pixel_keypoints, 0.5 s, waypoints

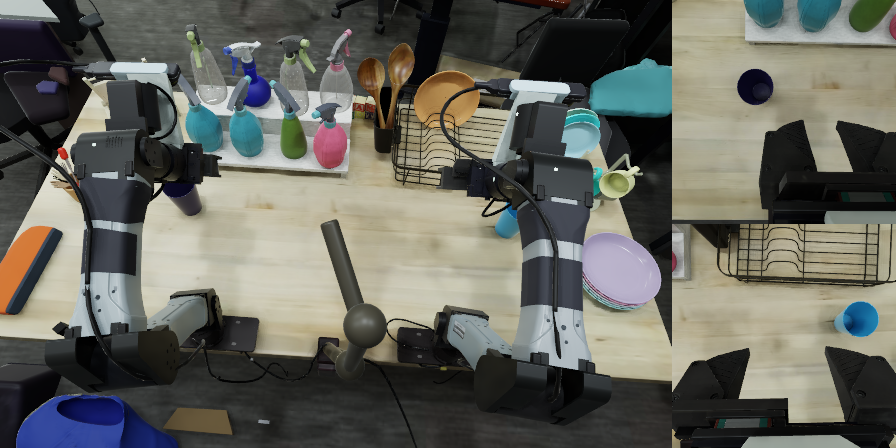R 270 -79 726, 3 -10 99, 100 6 -3, 92. L -267 -109 735, 3 -9 100, 100 5 -2, 39. Camera 849, 1 -49 -87

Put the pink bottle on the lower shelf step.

R668438496611436496674441497 L331409499377416499343414499
